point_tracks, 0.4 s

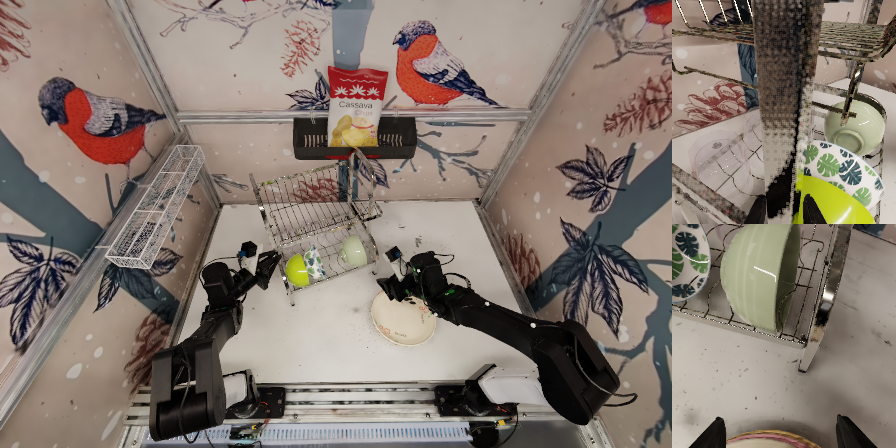R 161 161 870, -49 -8 87, 78 -49 39, 63. L -181 95 828, 62 -54 57, 78 46 -42, 21. Camera 898, -1 -64 -77
0: (416.4, 286.5, 0.766)
1: (378.2, 283.5, 0.854)
2: (397.2, 268.5, 0.886)
10: (241.7, 282.5, 0.759)
11: (279.5, 259.5, 0.820)
12: (270.0, 252.5, 0.837)

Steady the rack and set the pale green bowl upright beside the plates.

0: (407.7, 275.9, 0.774)
1: (366.3, 270.9, 0.842)
2: (384.2, 256.7, 0.885)
10: (241.5, 282.4, 0.759)
11: (276.9, 257.3, 0.822)
12: (272.2, 253.7, 0.830)
